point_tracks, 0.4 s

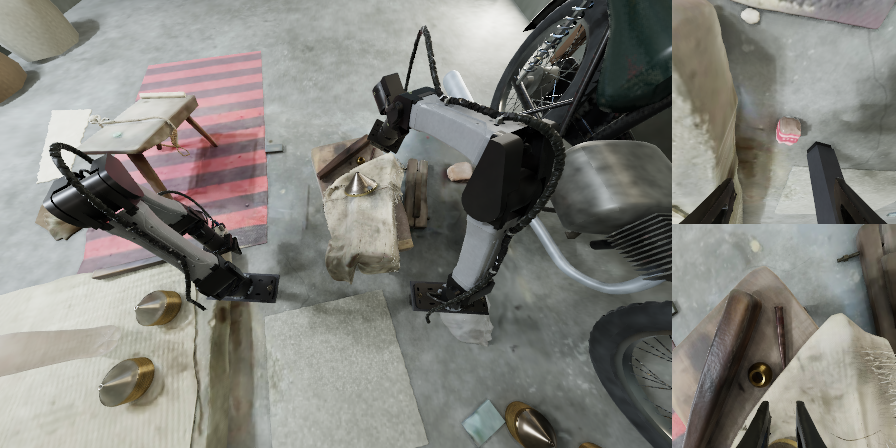R 149 -268 647, -2 -7 100, 89 44 5, 20. L -424 127 756, 15 60 78, 93 -36 10, 71. Camera 884, -3 -40 -92
0: (390.3, 131.6, 0.528)
1: (374.2, 143.4, 0.646)
2: (384.6, 148.9, 0.648)
10: (210.7, 239.6, 0.662)
11: (241.8, 251.3, 0.761)
12: (219.5, 259.9, 0.752)

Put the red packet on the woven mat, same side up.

0: (390.3, 131.6, 0.527)
1: (374.1, 143.3, 0.646)
2: (384.7, 148.9, 0.648)
10: (231.1, 257.0, 0.701)
11: (254.1, 269.3, 0.800)
12: (231.8, 270.4, 0.795)
